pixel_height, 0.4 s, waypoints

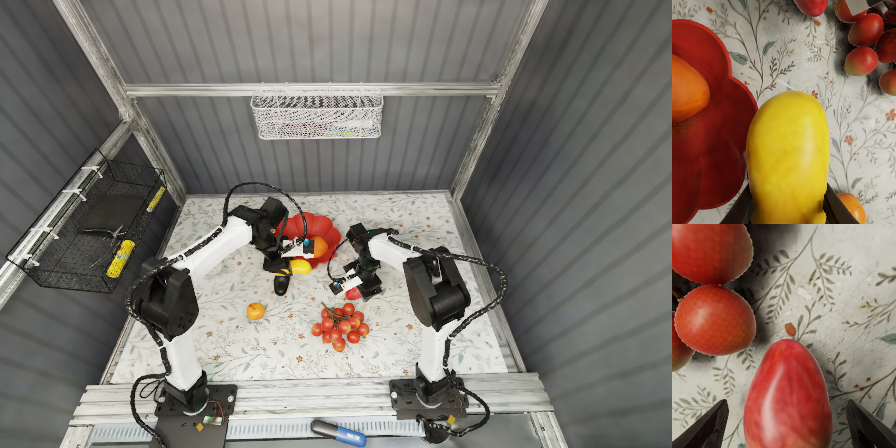R 68 863 428, -15 99 -8, -49 0 87, 83. L -146 767 452, 34 94 -2, 1 -3 -100, 36. Camera 893, 0 78 63, 100 1 0

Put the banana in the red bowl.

R359289030500500500501 L292234114489416497464
